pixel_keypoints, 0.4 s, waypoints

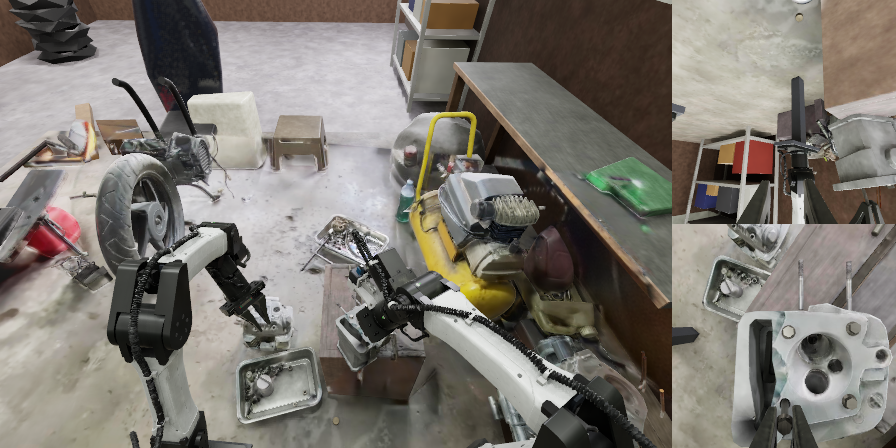R 70 226 701, -32 48 82, 81 -31 50, 10. L -174 235 742, 51 83 22, 64 -53 55, 21. Camera 1118, 1 -70 -71

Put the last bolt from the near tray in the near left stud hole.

R554638515524665508537650517 L398588500434638502419659497
